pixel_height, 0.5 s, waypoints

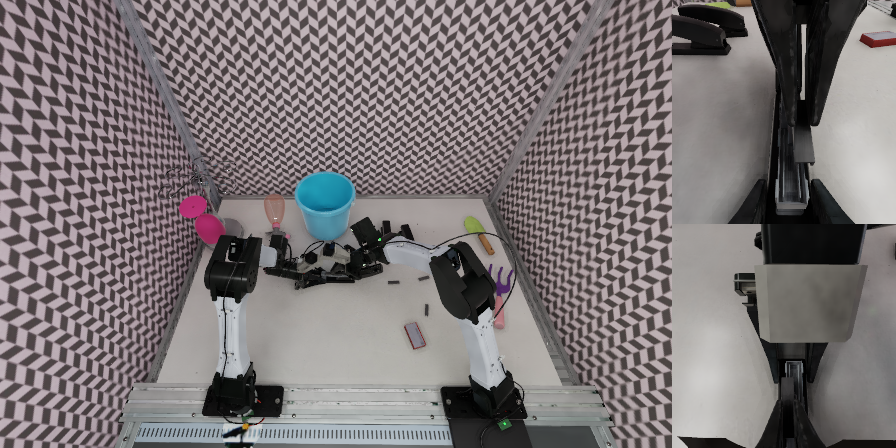R -19 826 479, -72 69 -1, 1 2 100, 9. L -58 873 485, 92 38 -2, -1 -2 -100, 31. Camera 885, -1 77 64, 100 2 0

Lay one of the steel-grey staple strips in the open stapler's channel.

R333270061501503500495 L323277012500500500488
